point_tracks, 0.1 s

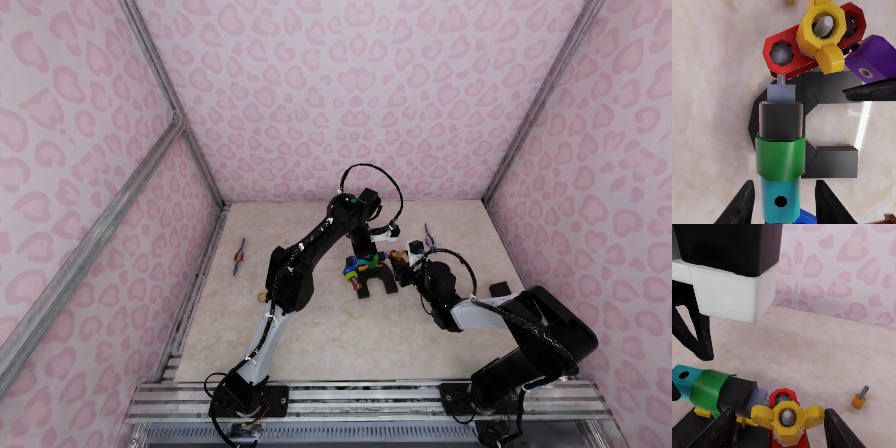R 204 103 889, -38 -52 76, 92 -30 25, 56. L 104 96 909, 31 59 74, 16 74 -66, 41. Camera 872, -1 -66 -75
0: (423.5, 282.3, 0.797)
1: (389.8, 260.5, 0.880)
2: (410.6, 252.6, 0.899)
10: (358.8, 232.4, 0.820)
11: (370.3, 261.3, 0.889)
12: (365.8, 246.1, 0.929)

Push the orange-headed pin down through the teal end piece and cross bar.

0: (427.4, 286.7, 0.789)
1: (394.2, 263.6, 0.874)
2: (415.3, 256.2, 0.891)
10: (354.4, 231.0, 0.816)
11: (364.2, 260.6, 0.887)
12: (359.6, 245.4, 0.927)
